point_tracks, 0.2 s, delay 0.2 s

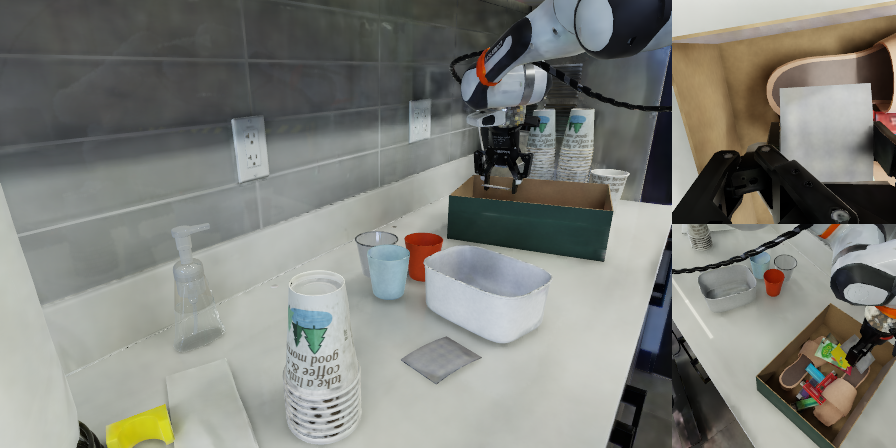R 429 -92 1074, 8 92 37, 78 18 -60, 63. Camera 373, -4 -95 -32
0: (503.9, 143.1, 1.029)
1: (484.5, 187.0, 1.099)
2: (517.1, 191.0, 1.049)

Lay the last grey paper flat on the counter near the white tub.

0: (506.8, 123.1, 1.009)
1: (490.3, 169.7, 1.073)
2: (517.4, 172.0, 1.032)
